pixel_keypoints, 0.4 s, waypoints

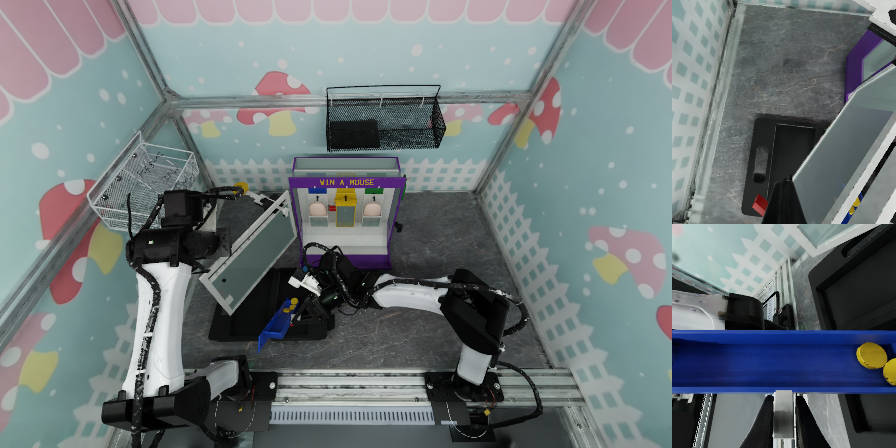R -103 253 744, -84 54 8, 6 -5 100, 12. L -292 49 699, -7 6 100, 99 -9 7, 0. Camera 881, -1 -62 -78

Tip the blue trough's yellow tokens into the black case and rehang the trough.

R498586526460625500461624483 L364530500
